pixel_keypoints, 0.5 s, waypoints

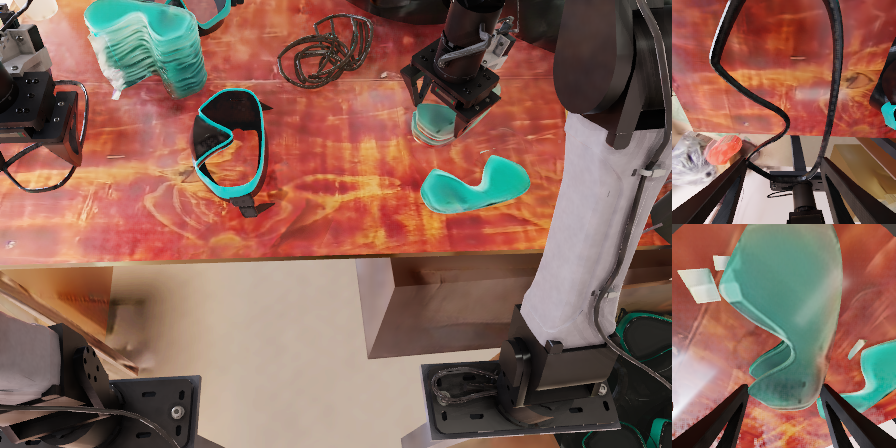R 152 -162 694, -3 47 88, 67 67 -33, 76. L -329 -74 519, -3 50 87, 100 -6 7, 79. Camera 558, 3 -49 -87

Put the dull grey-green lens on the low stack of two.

R621245533580317525624368526 L140272500247397501158401500
